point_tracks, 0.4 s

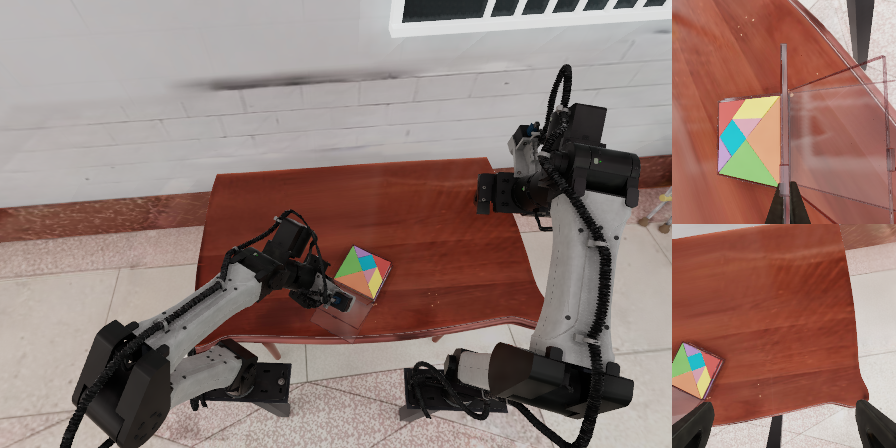R 310 -43 644, 3 6 100, 100 5 -3, 94. L -4 142 780, 64 32 70, -43 90 -3, 2. Camera 831, -1 -54 -84
0: (540.3, 190.5, 0.524)
1: (472.8, 199.0, 0.646)
2: (535.4, 202.2, 0.642)
10: (295.6, 275.9, 0.696)
11: (332.2, 292.3, 0.779)
12: (336.5, 283.2, 0.780)

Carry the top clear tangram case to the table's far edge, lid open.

0: (540.3, 190.5, 0.524)
1: (472.8, 199.0, 0.645)
2: (535.4, 202.2, 0.642)
10: (287.0, 286.6, 0.675)
11: (331.7, 288.4, 0.758)
12: (334.8, 280.4, 0.753)
